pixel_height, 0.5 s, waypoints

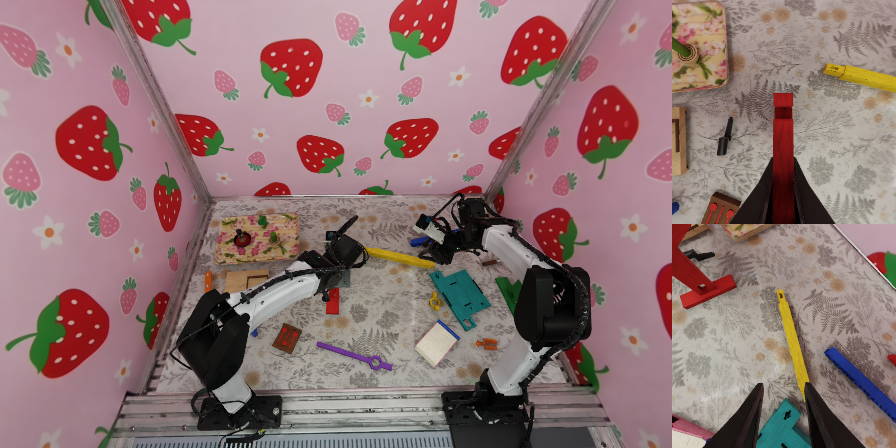R 273 762 513, -55 79 28, 48 2 88, 44. L -10 762 431, 3 86 52, 100 -2 -3, 16. Camera 893, 0 78 63, 100 0 0

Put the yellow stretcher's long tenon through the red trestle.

R408252066508476510499 L332274129498500501484
